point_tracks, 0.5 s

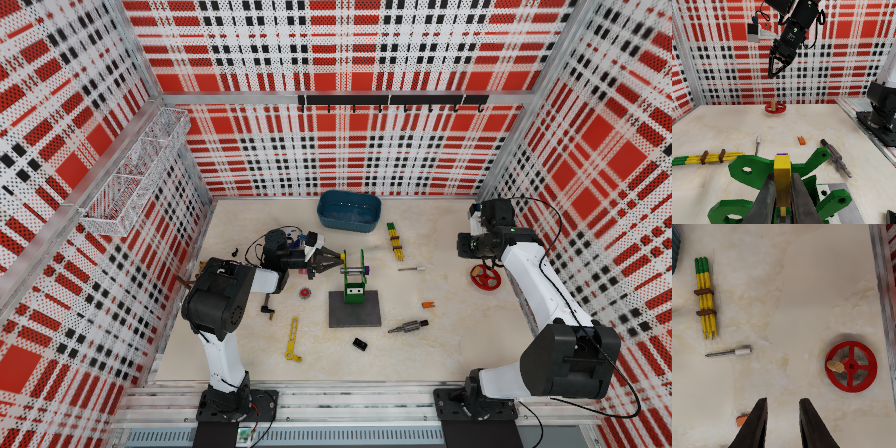R 376 69 851, 1 14 99, 100 5 -2, 22. L 10 100 837, 100 -1 0, 1 77 -64, 9. Camera 895, 0 -64 -77
0: (486.1, 245.3, 0.732)
1: (458.4, 247.5, 0.851)
2: (472.9, 248.3, 0.850)
10: (297.5, 259.8, 0.837)
11: (339.6, 263.6, 0.827)
12: (339.4, 254.9, 0.846)

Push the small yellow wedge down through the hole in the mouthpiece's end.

0: (486.1, 245.3, 0.732)
1: (458.6, 247.5, 0.851)
2: (472.8, 248.3, 0.850)
10: (297.5, 260.2, 0.838)
11: (339.6, 262.2, 0.833)
12: (339.3, 256.3, 0.846)
